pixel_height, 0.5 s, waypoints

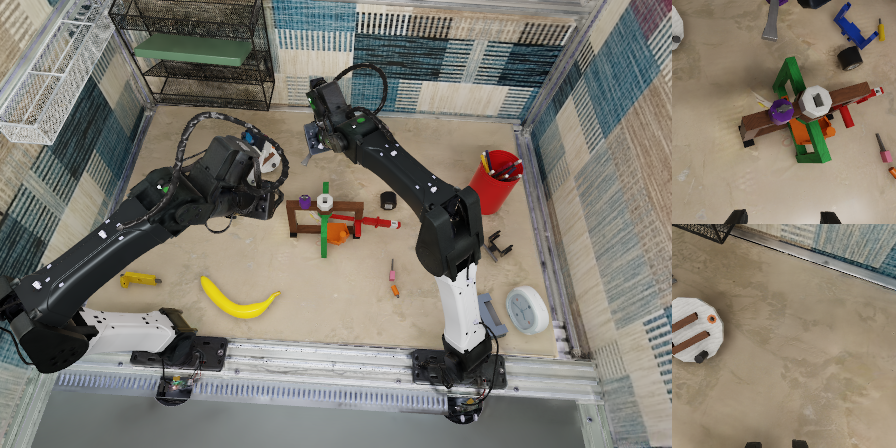R -18 729 655, -23 70 67, 95 0 32, 13. L -113 663 437, 40 74 54, 91 -25 -34, 33. Camera 946, 2 87 49, 100 -2 0

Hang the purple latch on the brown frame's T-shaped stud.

R310156228499464501487 L271195282500500499501
